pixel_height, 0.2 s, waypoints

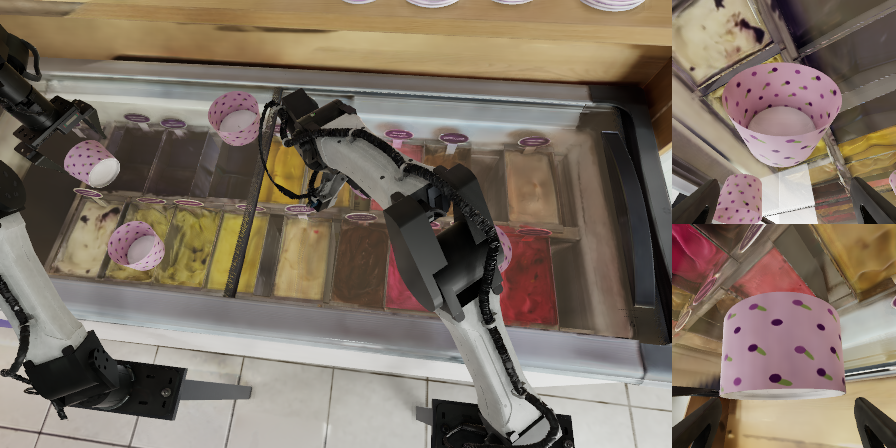R 25 648 417, 41 81 41, -68 -3 73, 94. L -526 608 436, 14 98 -10, 55 0 84, 93. Camera 730, -5 91 41, 100 5 0

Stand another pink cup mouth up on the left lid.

R369166067497500499499 L081151122500500501501
